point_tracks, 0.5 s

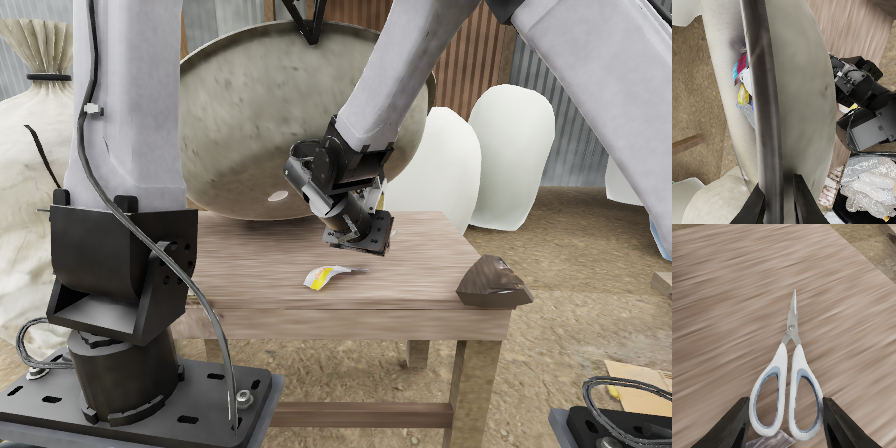R 65 36 624, 39 37 85, 88 13 -46, 51. L -36 -280 507, 17 72 68, 15 66 -74, 17. Camera 299, 0 -94 -35
0: (348.0, 218.8, 0.522)
1: (354.2, 241.1, 0.640)
2: (390.6, 247.0, 0.607)
10: (290.5, -74.0, 0.425)
11: (312.9, 35.8, 0.493)
12: (310.4, 29.4, 0.520)

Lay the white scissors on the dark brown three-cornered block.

0: (347.9, 217.7, 0.522)
1: (355.7, 239.2, 0.639)
2: (388.7, 245.2, 0.610)
10: (290.5, -74.0, 0.425)
11: (312.4, 34.4, 0.499)
12: (310.9, 30.7, 0.514)
